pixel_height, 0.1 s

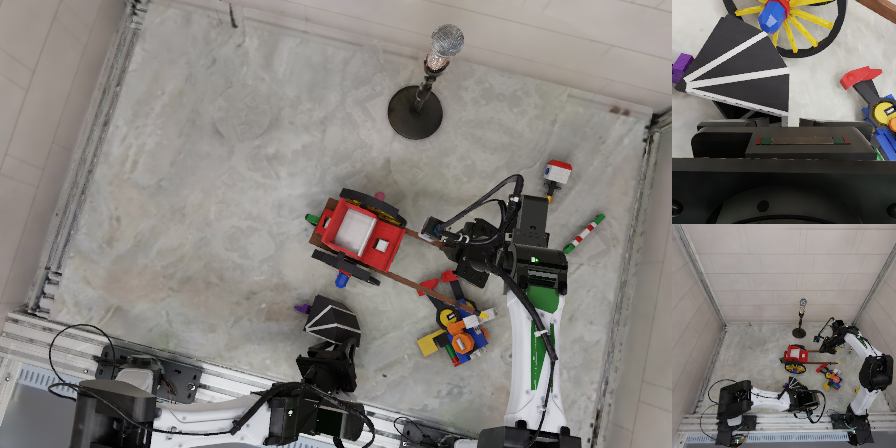R 200 984 89, -45 87 21, -42 0 -91, 10. L 18 1056 -84, 42 70 58, 86 -50 -1, 26. Camera 1139, 0 99 13, 100 0 0

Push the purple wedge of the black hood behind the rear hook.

R448248156500500500490 L345343082498501500499
